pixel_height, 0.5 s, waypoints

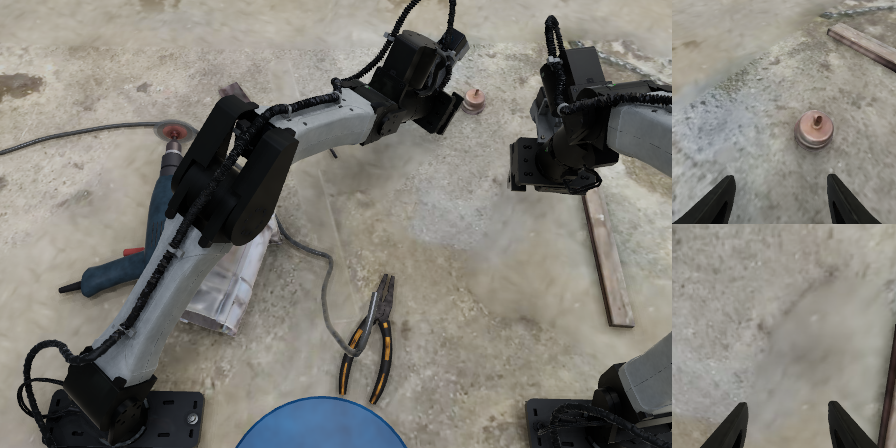R 281 702 436, -5 97 24, 100 6 -4, 55. L 167 723 623, 56 58 59, 72 1 -69, 66. Camera 775, -1 88 47, 100 1 0

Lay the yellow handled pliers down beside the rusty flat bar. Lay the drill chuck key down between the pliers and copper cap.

R423264082461521502501 L357101077485521517502
